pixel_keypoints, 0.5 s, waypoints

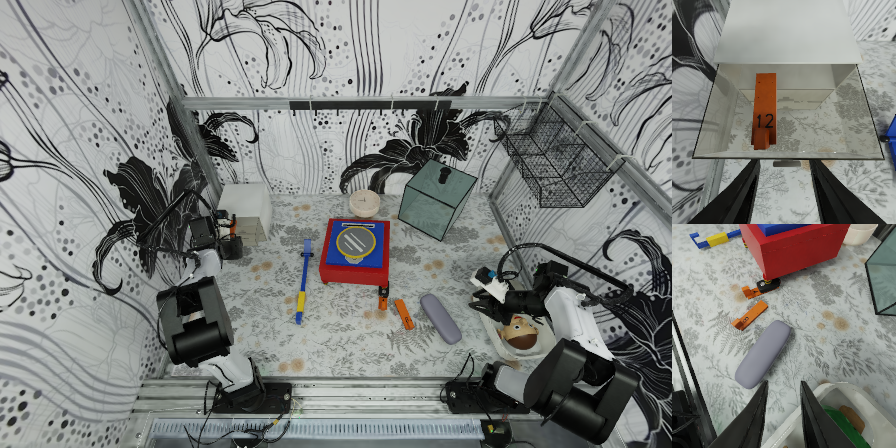R 391 213 814, -55 18 82, 56 -64 52, 36. L -338 69 949, -2 -6 100, 100 -3 1, 49. Camera 901, -1 -63 -77

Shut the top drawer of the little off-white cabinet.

R685617500636624503642605497 L386516545411508539388509539
